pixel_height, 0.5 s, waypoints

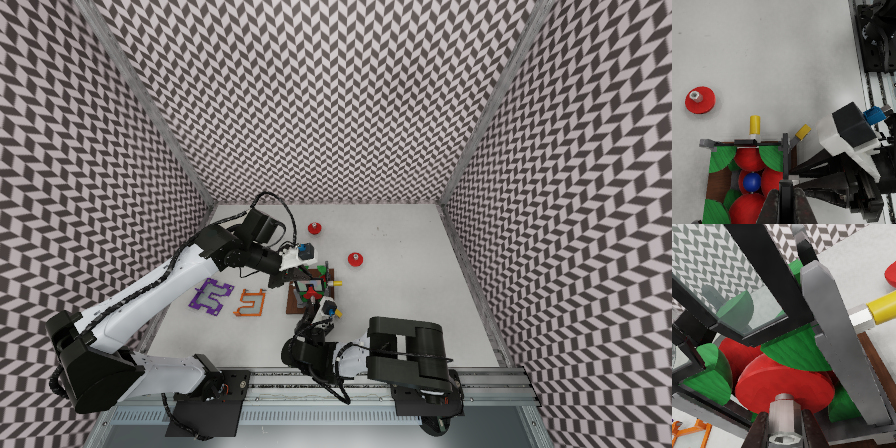R -80 703 250, -14 21 97, 86 51 2, 18. L -86 547 269, 71 70 1, 1 0 -100, 7. Camera 799, -1 77 63, 100 1 0

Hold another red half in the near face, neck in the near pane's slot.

R313303097500500501487 L307278241500501500493
